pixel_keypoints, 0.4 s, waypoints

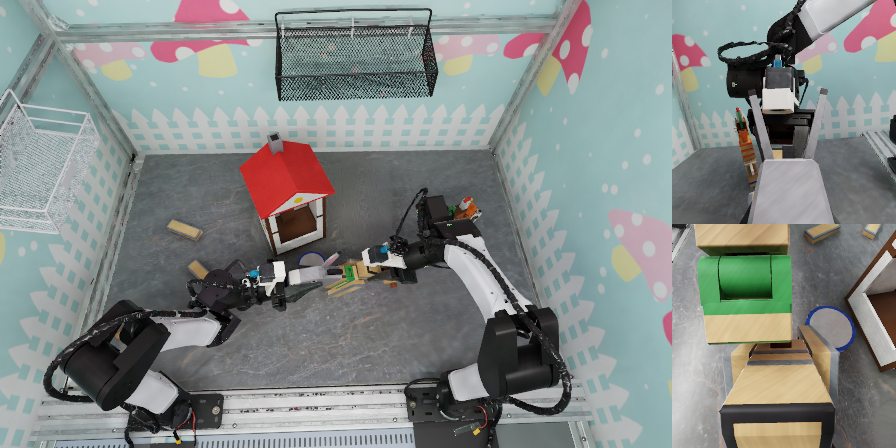R 80 104 898, -79 34 51, -16 -92 36, 31. L -43 108 820, 98 -21 -4, 18 91 -37, 28. Camera 986, 2 -51 -86

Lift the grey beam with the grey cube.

R582554499535586496532573485 L422585499478567505475552491
